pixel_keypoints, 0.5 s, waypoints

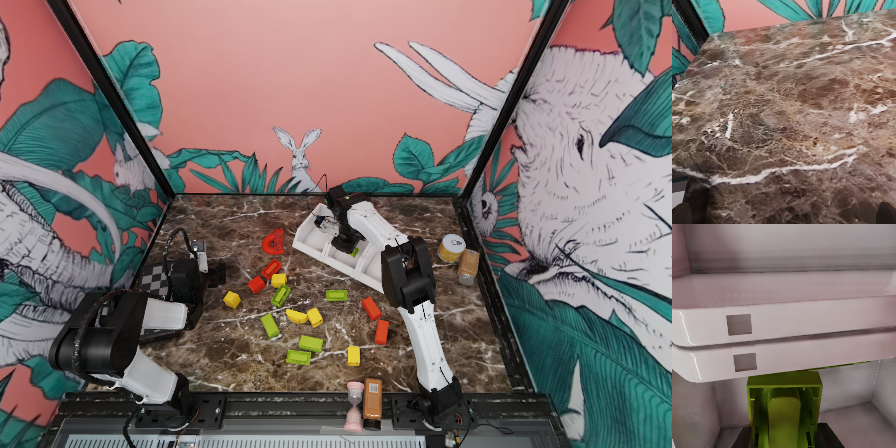R 40 73 992, 4 48 88, 52 -76 39, 30. L -404 116 940, -21 -42 88, 97 3 25, 91. Camera 887, 1 -63 -77

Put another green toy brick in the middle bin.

R511511512510541516513534504 L362592500
